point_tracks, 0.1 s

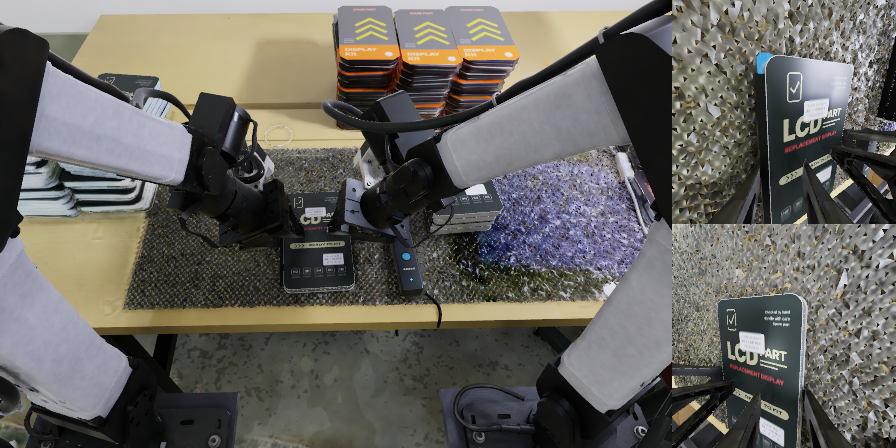R 12 9 648, -48 32 82, 88 23 42, 36. L -71 17 643, 49 35 80, 86 -34 -38, 35. Camera 547, 0 -60 -80
0: (392.0, 200.0, 0.551)
1: (327.4, 225.8, 0.637)
2: (360.4, 234.4, 0.660)
10: (230.8, 203.8, 0.547)
11: (302.7, 229.4, 0.632)
12: (272.0, 241.8, 0.653)

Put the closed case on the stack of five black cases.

0: (386.6, 199.7, 0.551)
1: (320.5, 226.2, 0.634)
2: (352.9, 235.0, 0.659)
10: (236.2, 203.3, 0.546)
11: (309.2, 229.1, 0.629)
12: (278.8, 241.5, 0.651)
